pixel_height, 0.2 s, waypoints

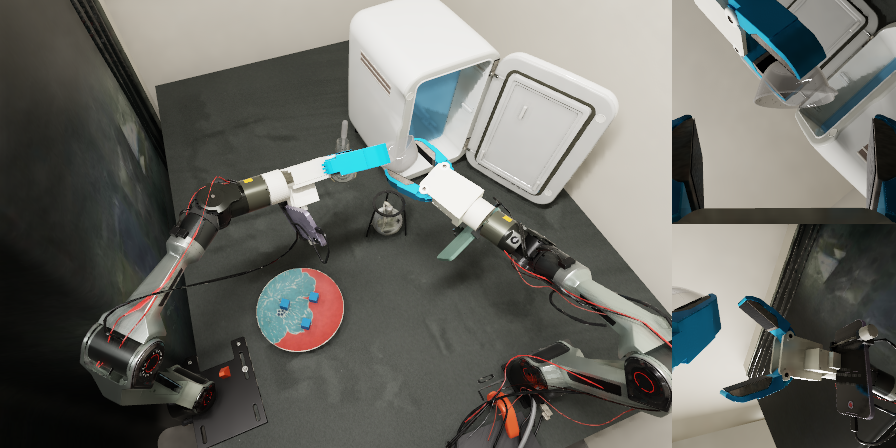R 129 629 560, -71 -4 71, -68 33 -66, 75. L 52 586 534, 88 13 47, -41 72 57, 128. Camera 962, -1 84 54, 100 2 0

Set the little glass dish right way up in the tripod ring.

R404160333500499501494 L375154369500501500501
